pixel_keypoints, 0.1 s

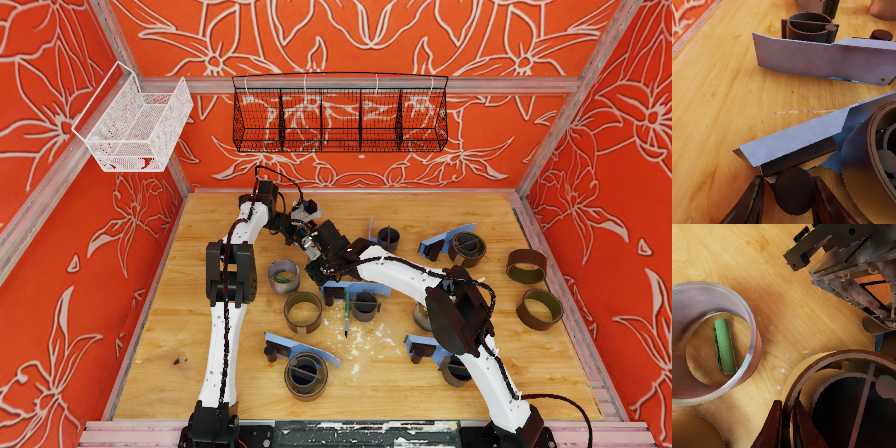R -61 122 989, -43 21 88, 67 -58 47, 9. L -59 28 1078, 84 28 46, 10 77 -63, 34. Camera 894, 0 -64 -77

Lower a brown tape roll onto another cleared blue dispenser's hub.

R495560503475571504480564500 L444498500481518510480510490
